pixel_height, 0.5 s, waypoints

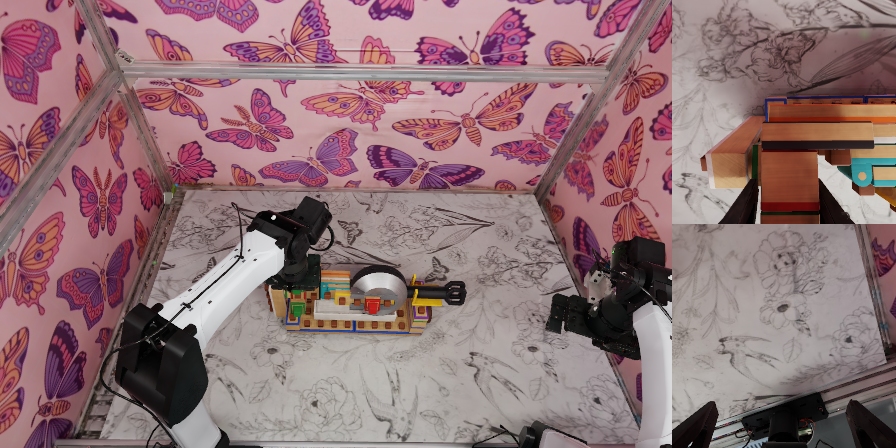R 452 672 299, 8 98 18, 93 0 -38, 93. L -74 715 432, -1 97 25, 100 2 -4, 39. Camera 879, 1 77 64, 100 -1 0

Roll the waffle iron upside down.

R577335207500500500501 L297281166501500499490
